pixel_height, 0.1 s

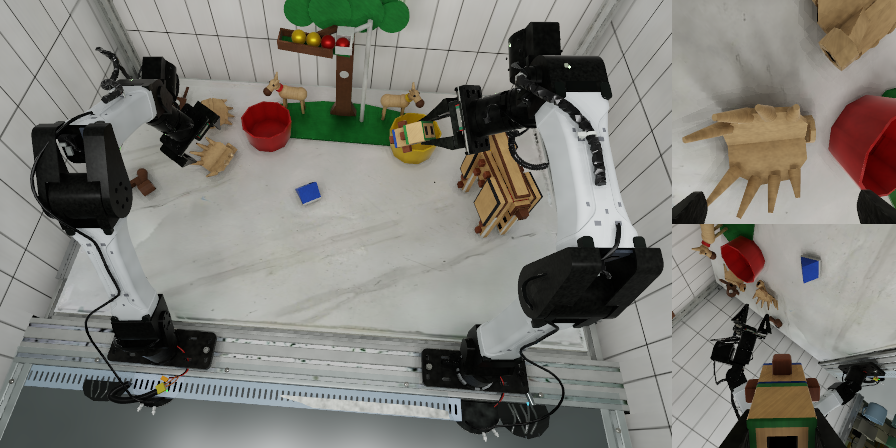R 156 524 462, -71 65 28, 20 57 -80, 31. L -305 752 626, 22 92 34, 60 -40 70, 92. Camera 847, 1 88 48, 100 -1 0

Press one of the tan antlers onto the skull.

R427131325501499500469 L204149082492497499501
